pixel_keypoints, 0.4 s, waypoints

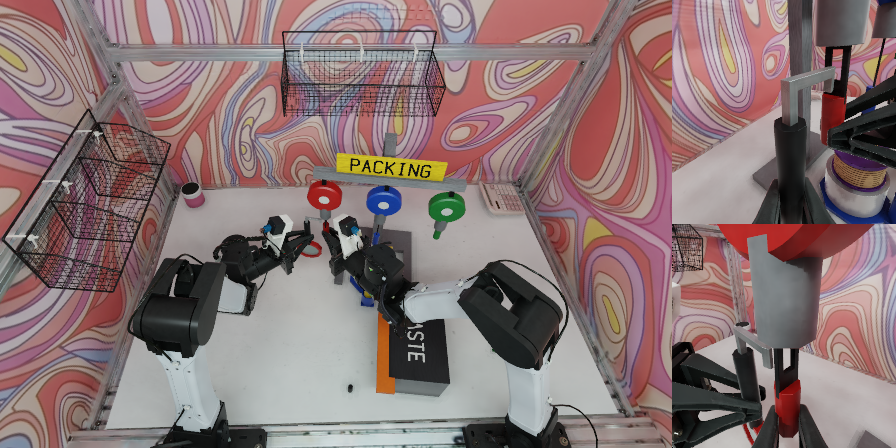R -19 21 858, -62 -61 50, 79 -48 39, 13. L -69 29 884, 82 -45 36, 58 65 -49, 14. Camera 872, 0 -63 -78

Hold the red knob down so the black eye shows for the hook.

R526566502489519507496512501 L428557500473524504469516497
